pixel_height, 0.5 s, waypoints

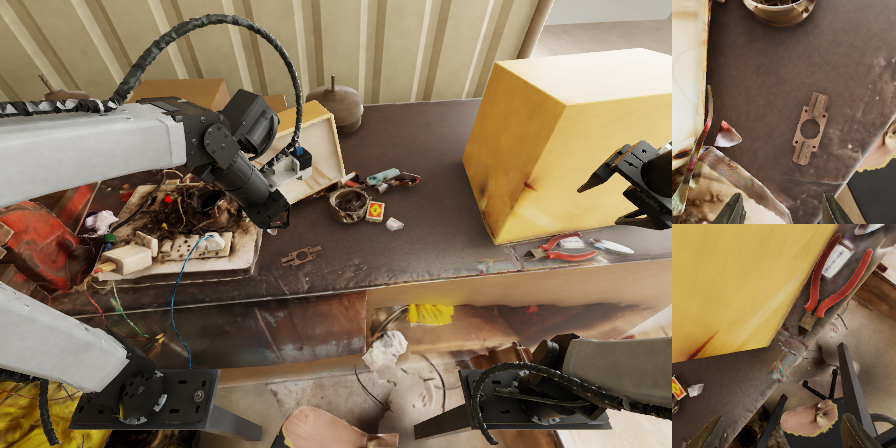R 423 348 318, -1 93 36, 64 28 -71, 69. L -113 432 363, 25 94 23, 64 1 -77, 47. Camera 557, 0 78 62, 100 0 0

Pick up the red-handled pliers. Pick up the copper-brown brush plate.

R595215167497531516486 L311236057498533500490
